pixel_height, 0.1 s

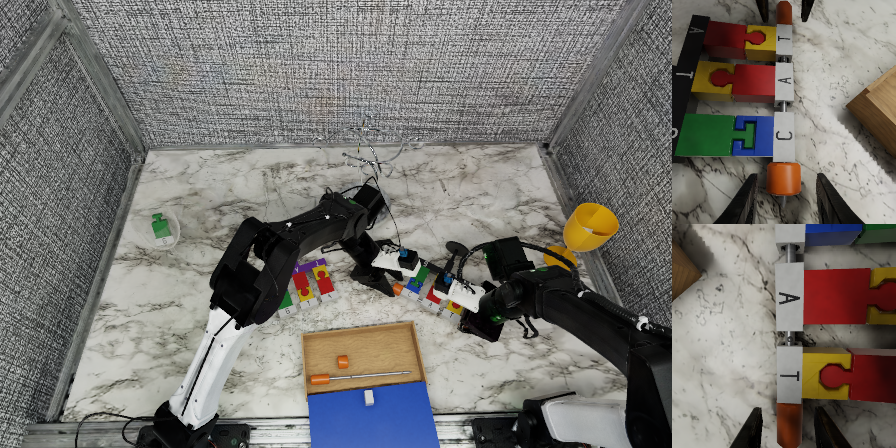R 269 815 316, -25 96 13, 51 1 86, 35. L 124 815 399, 61 70 -36, -49 -1 -87, 39. Camera 844, 0 82 57, 100 0 0

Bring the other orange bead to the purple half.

R473318053501500500501 L389276053501500500501
